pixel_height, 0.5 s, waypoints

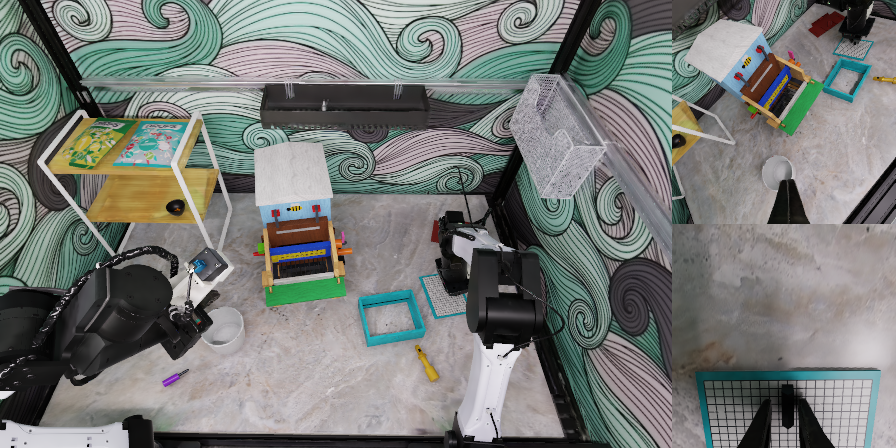R 305 868 514, 24 97 6, 18 1 -98, 19. L -187 503 285, 40 62 67, 66 31 -68, 0. Camera 885, 0 76 65, 100 0 0

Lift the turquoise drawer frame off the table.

R456282059499501500501 L212297382500500500500
